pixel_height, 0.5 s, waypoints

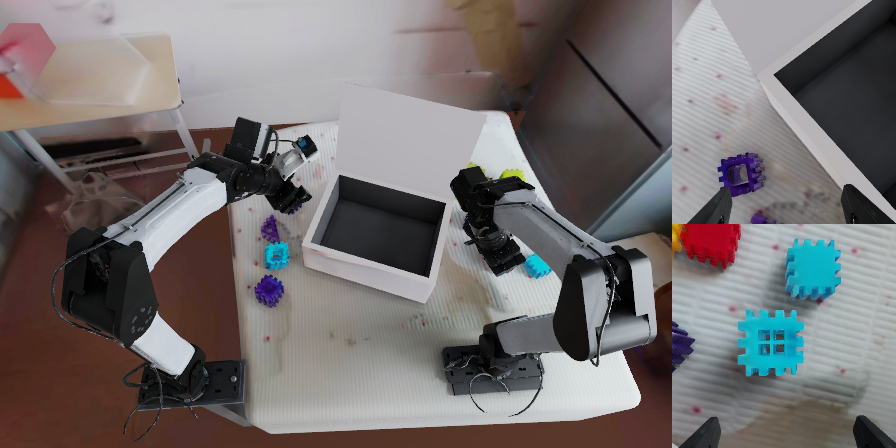R 344 769 403, 43 90 8, 34 -8 -94, 84. L -86 688 527, 49 75 44, 55 13 -82, 69. Camera 865, 0 85 53, 100 1 0

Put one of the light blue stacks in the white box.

R503244101512508488499 L260239107482559511499
